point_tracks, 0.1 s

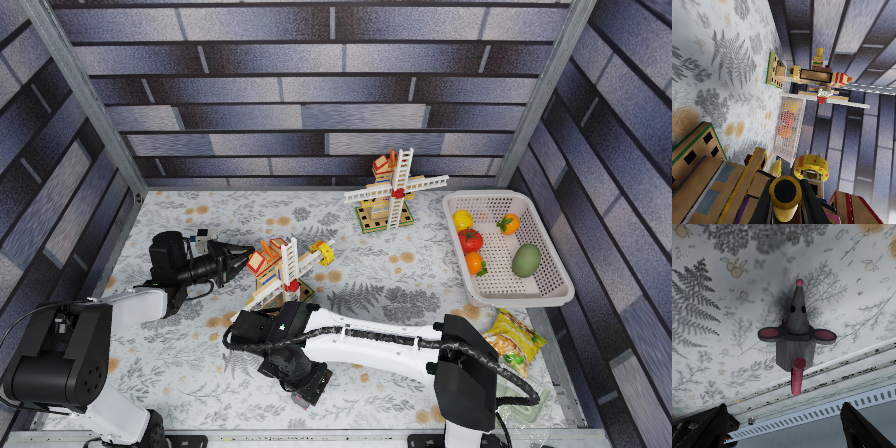R -79 311 733, -6 64 77, 87 40 -27, 77. L -207 71 887, 80 -26 54, 17 -77 -62, 18. Camera 874, 0 -64 -77
0: (294.5, 359.8, 0.641)
1: (275.4, 369.3, 0.746)
2: (317.2, 394.8, 0.720)
10: (198.5, 269.9, 0.823)
11: (249.1, 247.9, 0.876)
12: (248.7, 259.3, 0.899)

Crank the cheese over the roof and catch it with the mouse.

0: (297.0, 361.5, 0.653)
1: (282.4, 370.7, 0.761)
2: (322.3, 395.8, 0.729)
10: (198.5, 269.8, 0.823)
11: (249.1, 250.5, 0.881)
12: (248.9, 256.5, 0.894)
